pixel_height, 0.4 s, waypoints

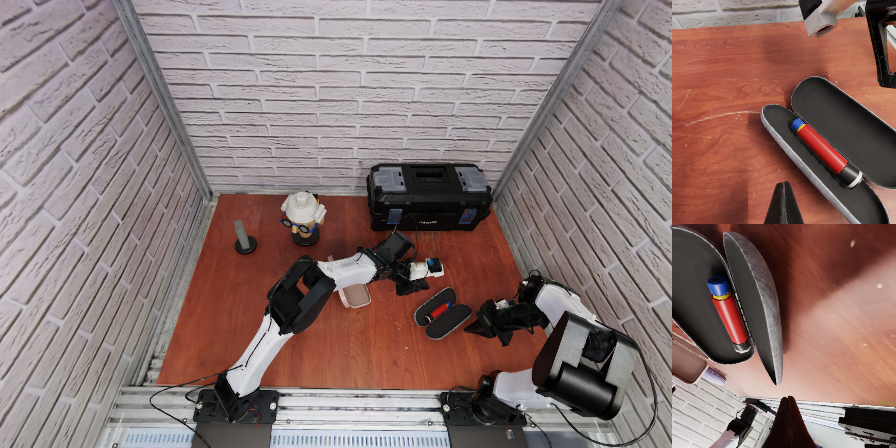R 378 823 294, -57 82 7, 51 42 -75, 0. L 279 821 421, 81 58 -8, -10 1 -99, 0. Camera 900, 1 78 62, 100 -2 0

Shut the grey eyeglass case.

R463331040500500500500 L421292038500500500500
